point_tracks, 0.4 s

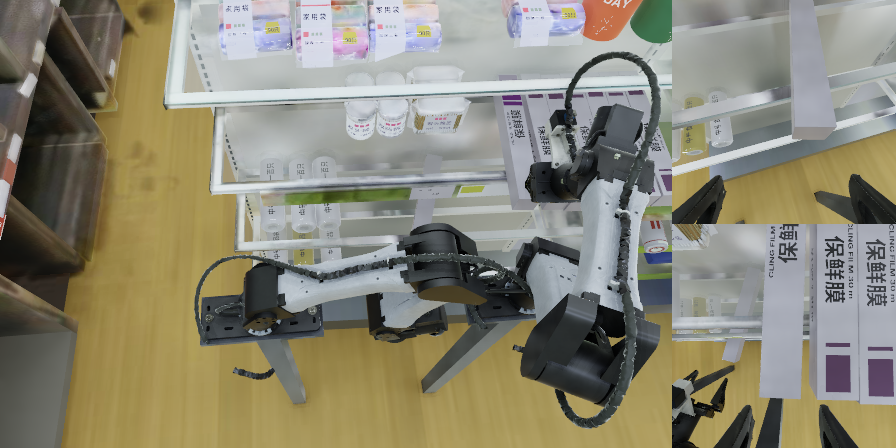R 362 -70 886, -3 -4 100, 100 -3 3, 47. L 143 118 1130, 18 -45 88, 98 19 -10, 88. Camera 1132, 0 -44 -90
0: (578.1, 180.9, 0.766)
1: (524.4, 184.4, 0.885)
2: (562.5, 183.4, 0.887)
10: (396.1, 308.9, 1.025)
11: (424.4, 281.7, 1.125)
12: (376.4, 271.9, 1.136)

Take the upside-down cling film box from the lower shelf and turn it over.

0: (578.3, 179.2, 0.764)
1: (523.1, 182.9, 0.882)
2: (561.1, 181.7, 0.886)
10: (401.0, 309.8, 1.053)
11: (428.9, 278.2, 1.145)
12: (382.2, 268.5, 1.155)
